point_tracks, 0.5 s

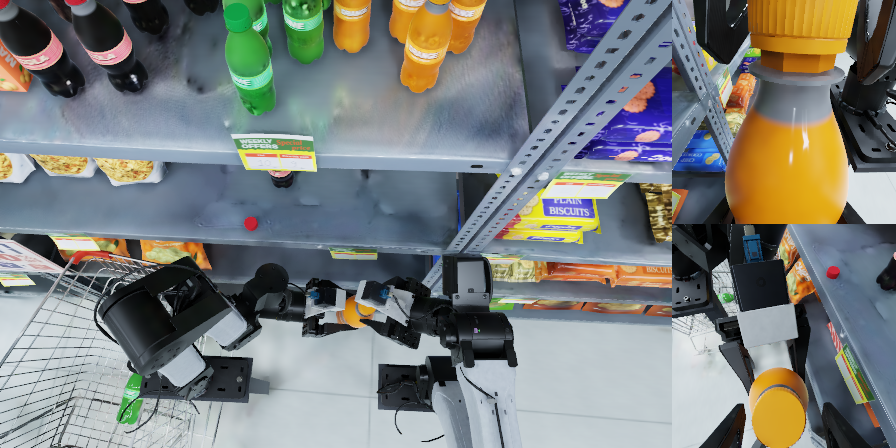R 62 143 761, -73 0 68, 30 -90 32, 53. L 31 170 840, 96 15 22, -6 93 -37, 53. Camera 910, 0 -37 -93
0: (432.6, 316.3, 0.679)
1: (365.7, 326.9, 0.749)
2: (377.2, 286.4, 0.773)
10: (290.5, 305.9, 0.814)
11: (351.5, 331.9, 0.827)
12: (353.1, 293.7, 0.854)

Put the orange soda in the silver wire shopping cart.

0: (415.3, 296.1, 0.651)
1: (383.4, 324.5, 0.752)
2: (370.3, 282.9, 0.762)
10: (290.3, 306.1, 0.815)
11: (351.3, 327.8, 0.833)
12: (352.1, 296.7, 0.856)
